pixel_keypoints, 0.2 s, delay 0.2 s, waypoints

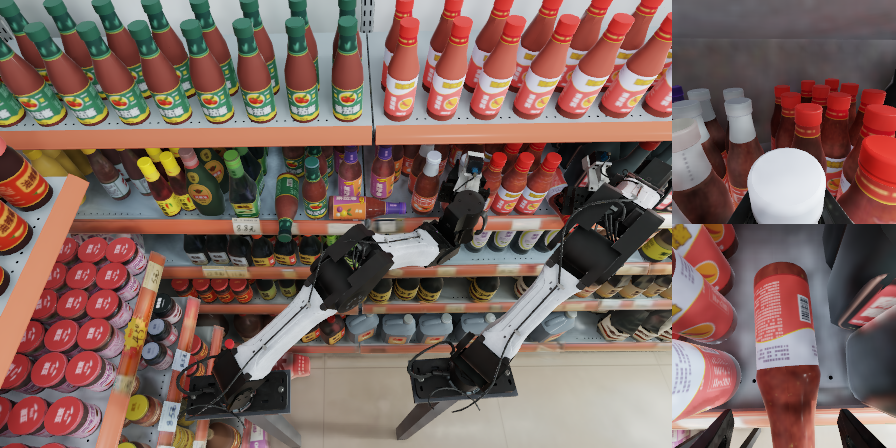R 582 -57 986, -3 -11 99, 100 6 4, 72. L 302 -135 933, 23 -84 49, 97 19 -13, 37. Camera 881, -2 -55 -84

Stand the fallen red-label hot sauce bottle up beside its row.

R768470501718464501752467501 L625476503632413503623411498
